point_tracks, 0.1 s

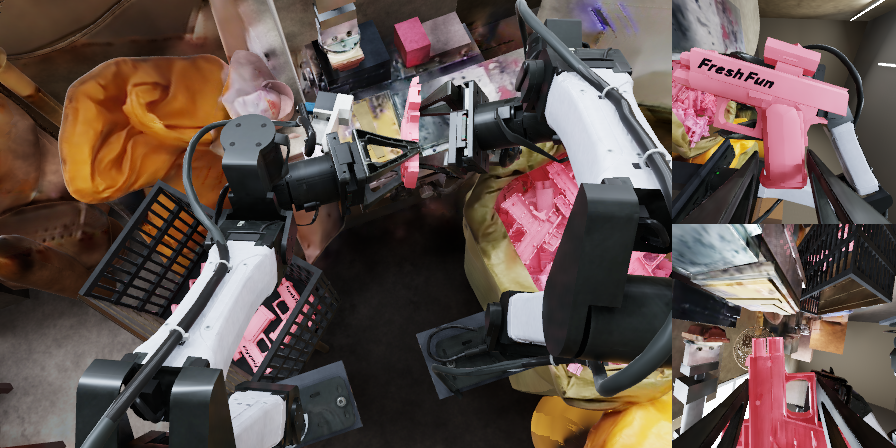R 104 -114 643, -83 5 56, -5 98 -17, 64. L 84 -75 582, 97 -24 6, -3 -37 -93, 48. Camera 694, -12 -32 -94
0: (508.0, 122.1, 0.576)
1: (415.6, 107.5, 0.650)
2: (414.0, 168.2, 0.636)
10: (308.4, 184.9, 0.575)
11: (409.1, 146.6, 0.551)
12: (403.4, 174.3, 0.613)

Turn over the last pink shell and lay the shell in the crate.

0: (508.0, 122.2, 0.576)
1: (415.5, 111.8, 0.650)
2: (414.1, 163.9, 0.637)
10: (308.4, 184.9, 0.575)
11: (408.4, 150.0, 0.558)
12: (404.0, 171.5, 0.606)
